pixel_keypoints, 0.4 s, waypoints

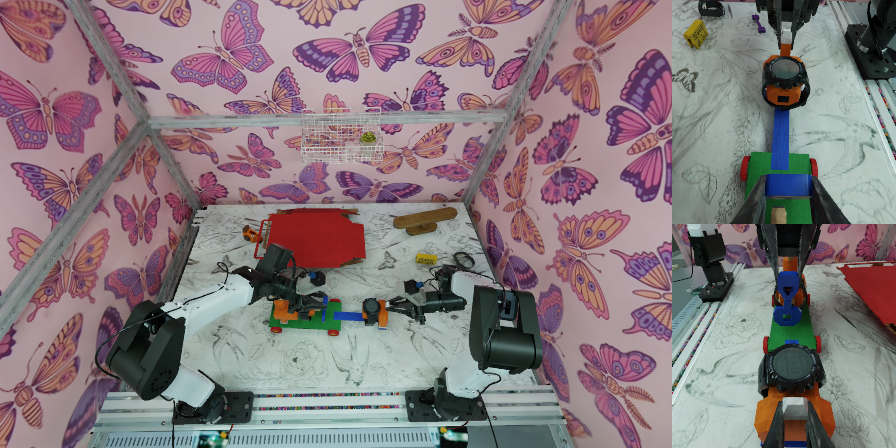R 154 234 818, -94 17 28, 5 -77 64, 15. L -37 217 808, 83 40 39, -4 74 -67, 31. Camera 906, -1 -63 -77

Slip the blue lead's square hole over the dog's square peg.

R597616500554629503553615497 L448592496487615506487606479
